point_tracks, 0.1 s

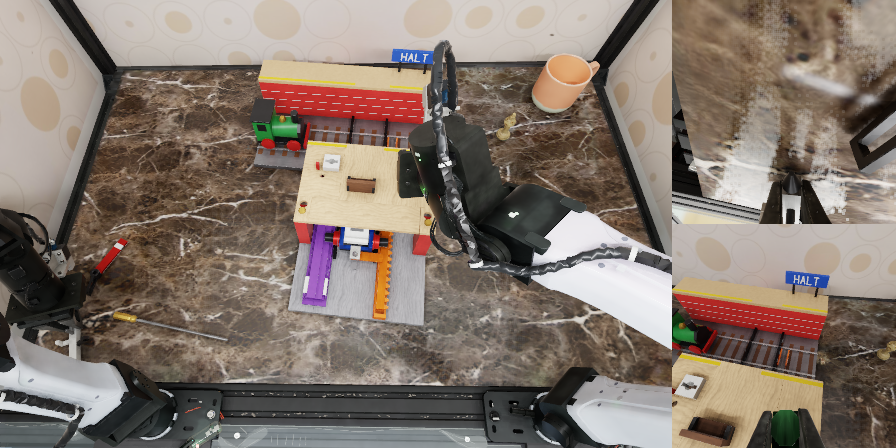R 127 -113 587, -6 -55 83, 100 -10 1, 18. L -455 171 691, -1 69 72, 95 -22 23, 12. Camera 702, -3 -43 -90
0: (446.9, 184.8, 0.486)
1: (410.2, 147.7, 0.586)
2: (436.2, 145.2, 0.587)
10: (34.4, 282.8, 0.604)
11: (81.7, 321.0, 0.695)
12: (61.2, 326.2, 0.688)

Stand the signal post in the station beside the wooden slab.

0: (445.1, 189.8, 0.498)
1: (415.5, 152.0, 0.598)
2: (428.9, 150.7, 0.598)
10: (36.1, 283.5, 0.605)
11: (79.3, 322.5, 0.694)
12: (66.5, 325.8, 0.690)
